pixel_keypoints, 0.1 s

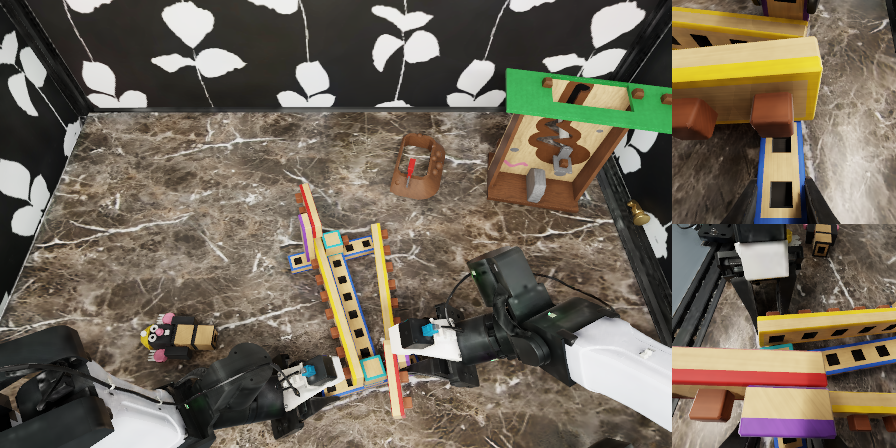R 98 191 620, -78 37 51, -7 -85 52, 31. L -13 252 667, 80 10 59, 27 82 -51, 31. Camera 712, -1 -53 -85

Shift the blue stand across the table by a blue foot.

R651675509570712512567690482 L424759492499754496496734473
